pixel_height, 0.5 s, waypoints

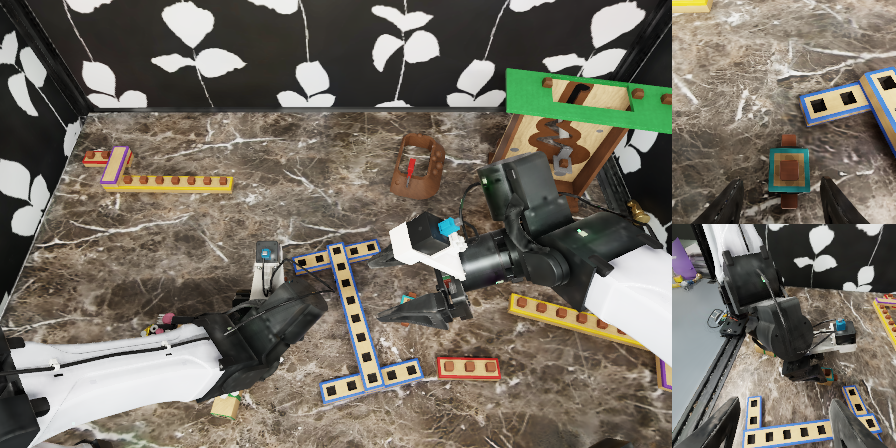R 53 478 208, -92 37 -12, -11 3 99, 65. L -102 664 275, -1 71 71, 100 3 -1, 56. Camera 712, -1 85 53, 100 1 0

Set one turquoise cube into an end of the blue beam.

R384288234500500500501 L280296028499502498501
